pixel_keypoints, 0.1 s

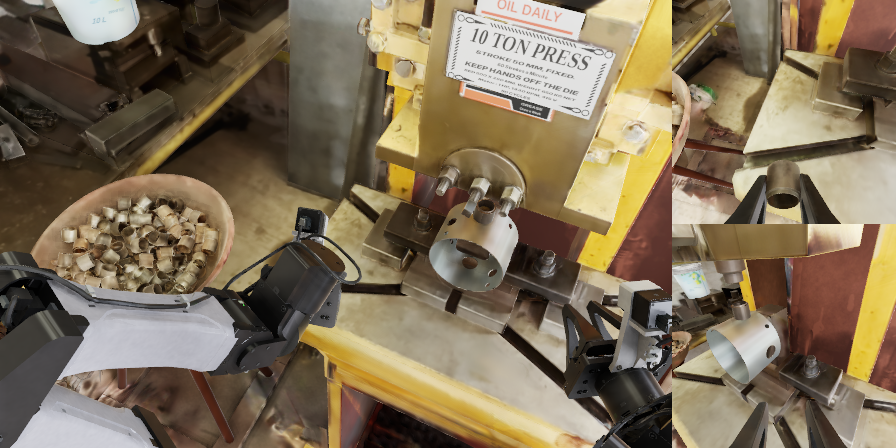R 287 104 681, -15 -66 73, 99 -6 15, 28. L -31 72 818, 19 -24 95, 97 17 -15, 25. Camera 757, 0 -66 -76

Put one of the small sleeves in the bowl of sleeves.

R757797489714646493769656473 L415611523451583526431576522
